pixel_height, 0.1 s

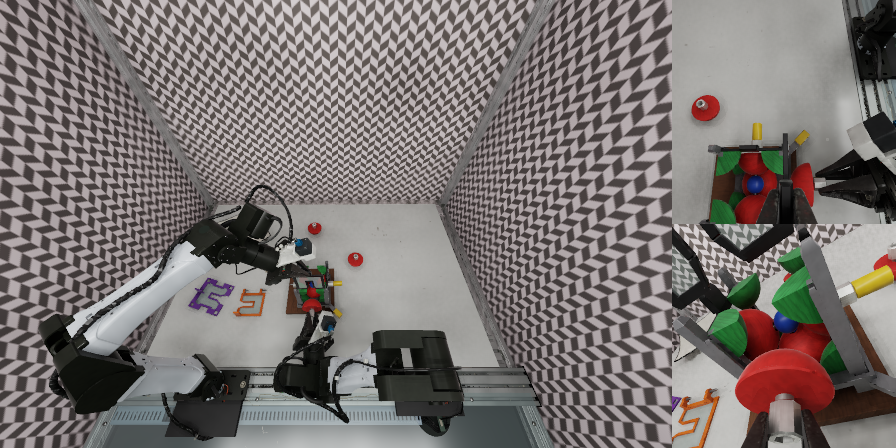R -80 701 209, -14 22 97, 87 49 2, 18. L -86 525 268, 73 68 1, 1 0 -100, 7. Camera 799, -1 77 63, 100 1 0

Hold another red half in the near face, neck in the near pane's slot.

R312316096500500502487 L305272274500500500493
